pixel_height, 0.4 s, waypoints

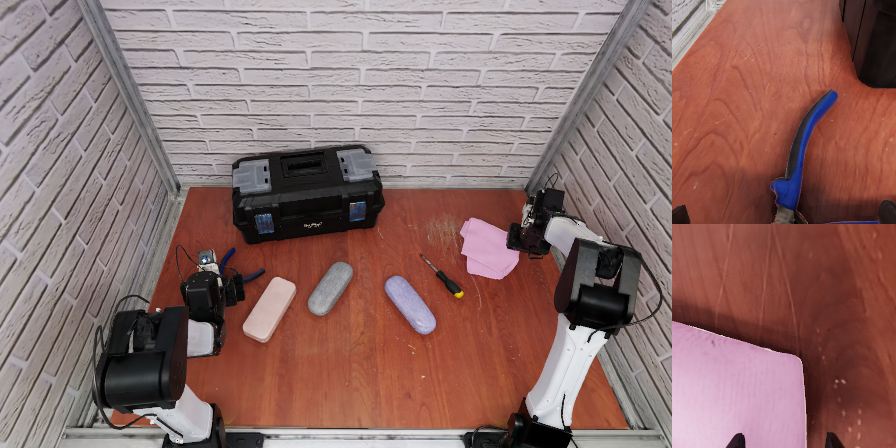R 521 852 621, 13 89 44, 96 0 -28, 38. L -299 831 491, -23 48 85, 97 6 22, 92. Camera 887, 1 78 63, 100 -1 0

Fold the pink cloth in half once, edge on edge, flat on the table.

R518245032499499500495
